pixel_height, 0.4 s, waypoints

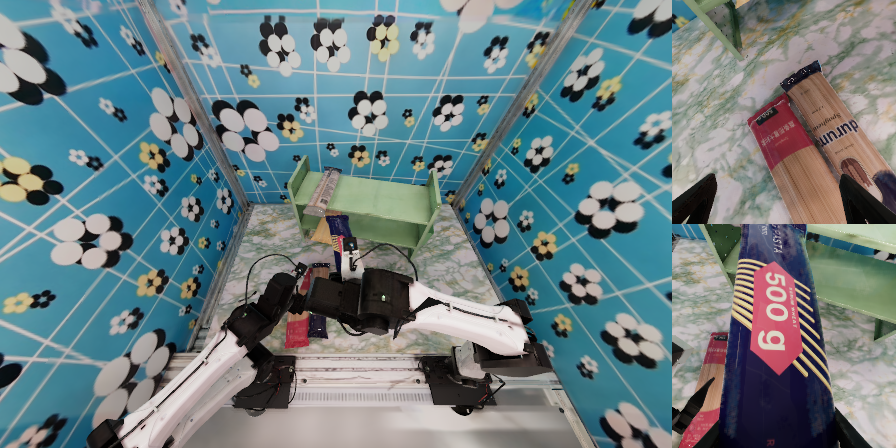R 31 489 230, -6 68 73, 99 -2 10, 60. L -146 655 266, 13 71 69, 87 26 -43, 88. Camera 794, -1 77 64, 100 1 0

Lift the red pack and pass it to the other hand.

R352265332514504504477 L294297105471446477499
